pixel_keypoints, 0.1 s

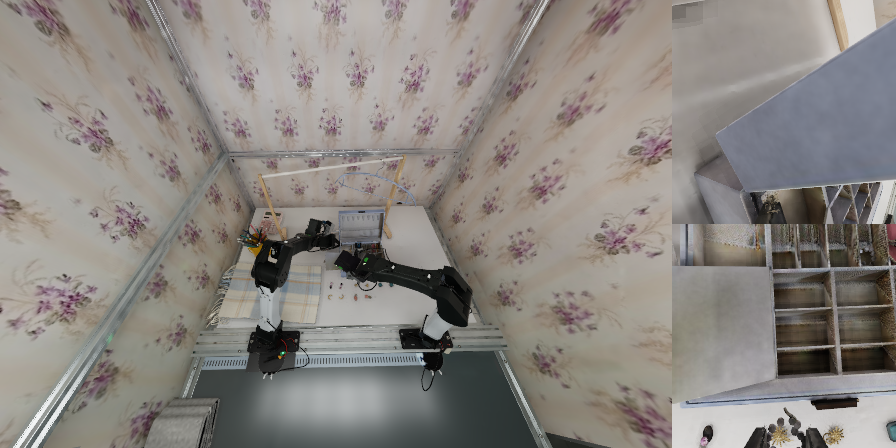R 97 202 843, 5 15 99, 100 -2 -5, 21. L 18 106 978, 78 19 60, 63 -29 -72, 0. Camera 886, 0 -64 -77

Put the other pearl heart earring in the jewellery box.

R532549541524546535530546538 L484528505505532507502533506
